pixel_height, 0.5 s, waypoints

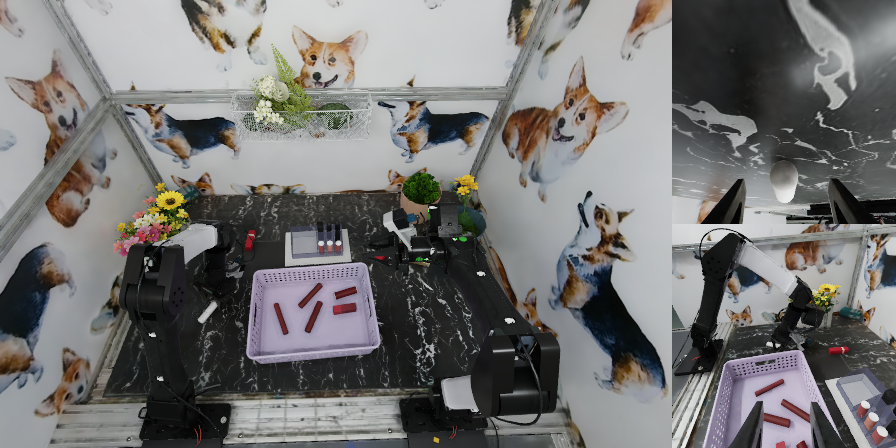R 73 598 417, -99 16 5, 6 5 100, 32. L -356 863 420, -19 92 -35, 88 0 -48, 58. Camera 889, 0 77 64, 100 0 0

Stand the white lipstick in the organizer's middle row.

R368251291500500500499 L214303017500501499501
